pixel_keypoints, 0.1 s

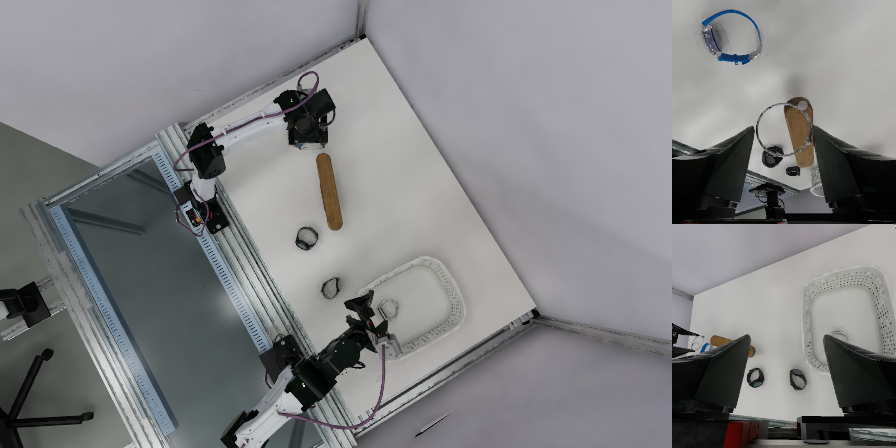R 105 212 1030, 75 -50 43, 42 87 27, 85. L -75 -252 1294, 13 1 99, 99 -2 -13, 68. Camera 1397, 1 -12 -99

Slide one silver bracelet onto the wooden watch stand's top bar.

R506671500 L475356517494374516470378514
